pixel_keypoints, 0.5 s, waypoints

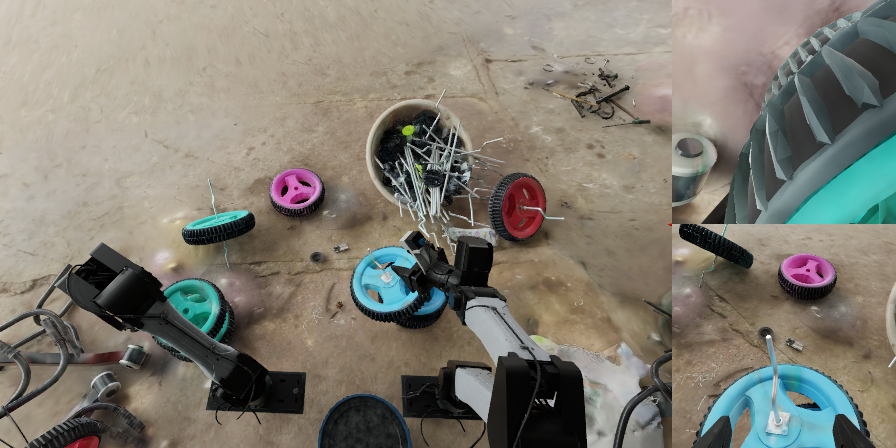R 161 86 864, -61 -23 76, 68 -65 34, 59. L -486 270 988, 0 54 84, 97 -22 14, 42. Camera 1089, -1 -54 -84

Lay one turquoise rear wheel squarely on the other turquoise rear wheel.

R609579500556573499578536502 L308633523331653518324655524
